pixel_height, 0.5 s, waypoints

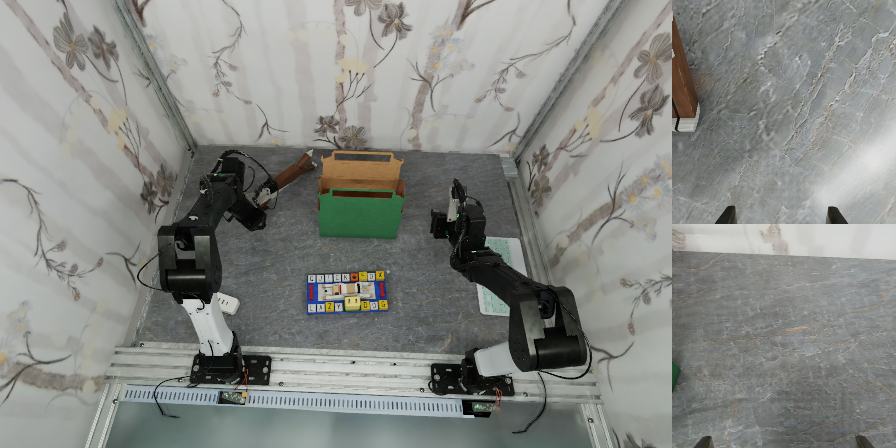R 312 853 533, -1 50 87, 100 -1 2, 66. L -234 904 534, 20 96 18, 72 -3 -69, 44. Camera 974, 0 86 50, 100 0 0

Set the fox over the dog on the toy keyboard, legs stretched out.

R446213120500500500499 L255204074510501491499
